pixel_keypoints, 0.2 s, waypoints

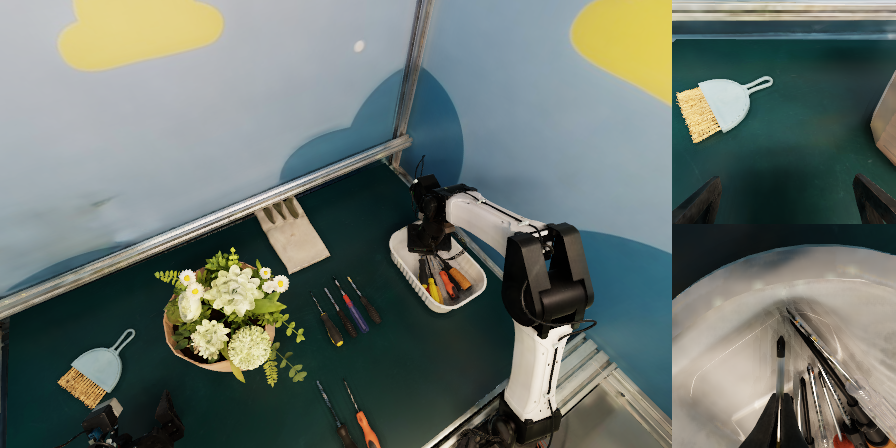R 233 76 845, 2 50 86, 99 8 -8, 4. L -371 354 589, -40 -41 82, 89 -38 24, 92. Camera 762, 1 -58 -82

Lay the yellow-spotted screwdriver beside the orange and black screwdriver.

R602480405585517419592518420 L297871500
